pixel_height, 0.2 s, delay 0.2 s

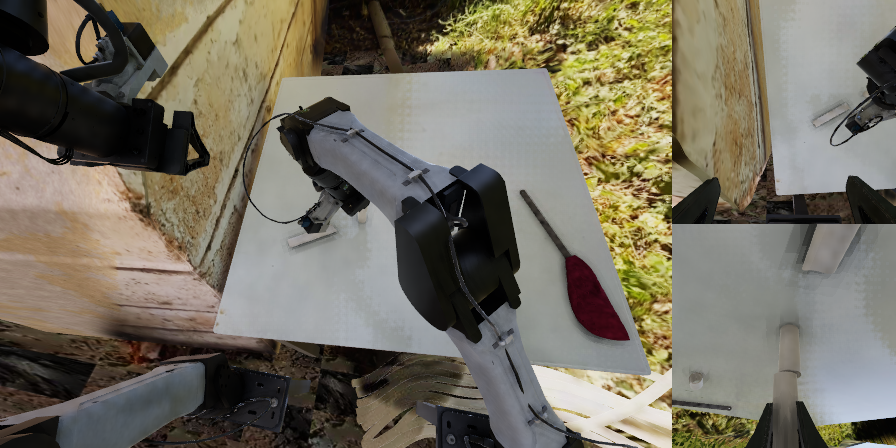R 16 485 328, 36 91 20, -57 4 82, 17. L -237 249 254, 6 89 46, 99 2 -16, 92. Camera 568, -7 87 49, 100 8 0

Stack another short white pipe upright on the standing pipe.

R362195104504498501494 L169155319500500500500
